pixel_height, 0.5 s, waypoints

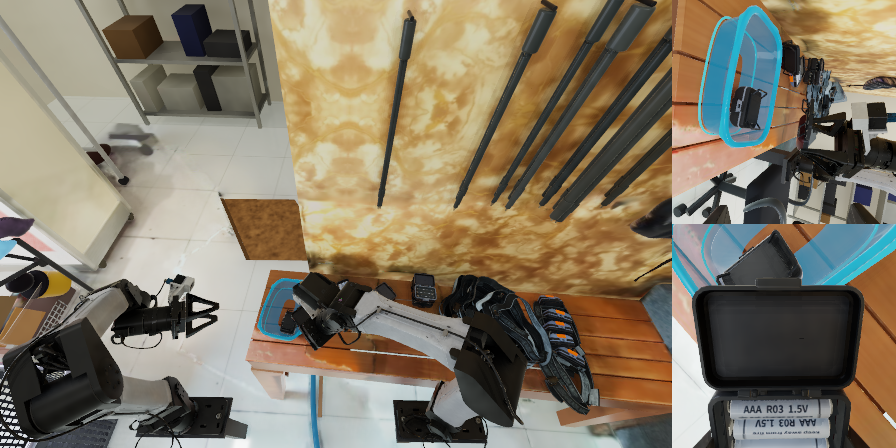R -49 741 258, -31 94 11, 72 16 68, 62. L -311 693 285, 89 37 28, 35 -93 11, 62. Camera 846, 0 77 64, 100 0 0

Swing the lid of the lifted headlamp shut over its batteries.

R288317137533434525494 L238306139498555514500
